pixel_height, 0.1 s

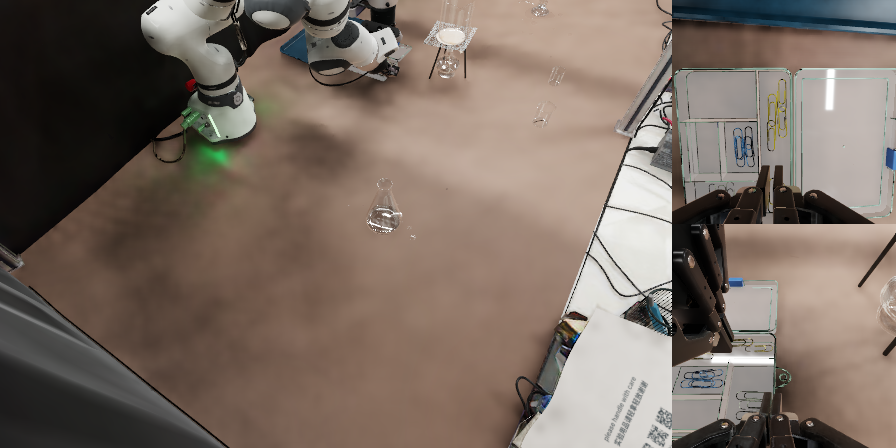R 101 876 1174, 35 76 54, 84 0 -54, 3. L 91 861 1255, 0 100 1, 55 -1 83, 7. Camera 900, -6 82 56, 100 7 0

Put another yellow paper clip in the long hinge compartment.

R387073023500500500497 L382054038500500500501
